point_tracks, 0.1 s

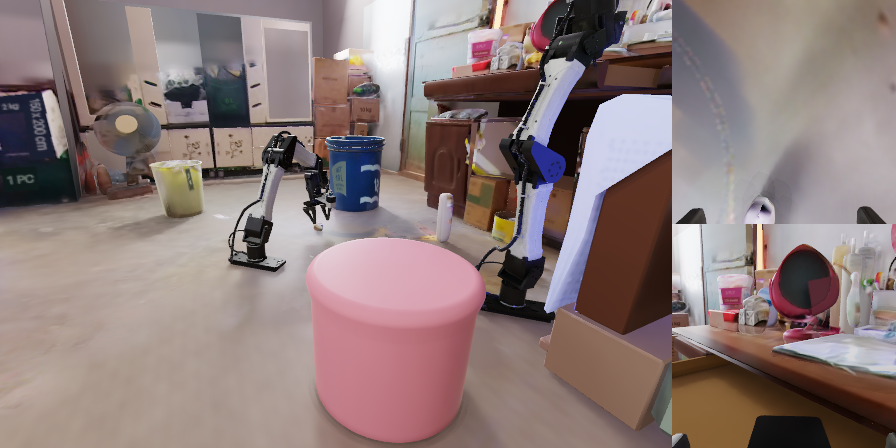R 628 -501 856, 33 -54 77, 94 10 -33, 93. L -65 -20 1441, 22 97 6, -74 21 -65, 71. Camera 512, 0 -95 -32
0: (593.8, 32.5, 0.763)
1: (555.8, 30.1, 0.875)
2: (608.2, 25.9, 0.837)
10: (314.7, 192.1, 1.434)
11: (312.7, 221.5, 1.411)
12: (328.9, 217.4, 1.470)

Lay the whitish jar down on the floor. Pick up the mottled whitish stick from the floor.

0: (595.5, 34.7, 0.766)
1: (557.8, 32.5, 0.879)
2: (610.2, 29.5, 0.841)
10: (314.7, 192.1, 1.434)
11: (312.8, 221.5, 1.412)
12: (328.8, 217.4, 1.470)
